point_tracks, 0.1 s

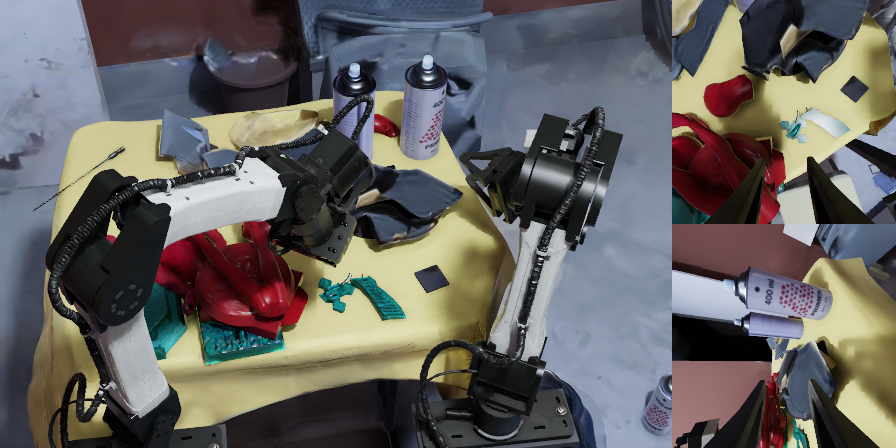R 207 -84 1422, -69 -38 61, 30 61 73, 44. L -20 29 1299, 13 29 95, 91 34 -23, 43. Camera 1125, 0 -65 -76
0: (535.5, 197.7, 1.349)
1: (466.7, 155.1, 1.398)
2: (475.0, 182.5, 1.445)
10: (308.1, 219.8, 1.185)
11: (341.8, 252.5, 1.292)
12: (301.2, 236.9, 1.306)

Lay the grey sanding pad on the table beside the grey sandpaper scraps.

0: (536.1, 185.2, 1.346)
1: (464.3, 141.8, 1.381)
2: (475.1, 160.2, 1.435)
10: (338.5, 208.8, 1.199)
11: (376.4, 248.6, 1.298)
12: (341.4, 226.0, 1.321)
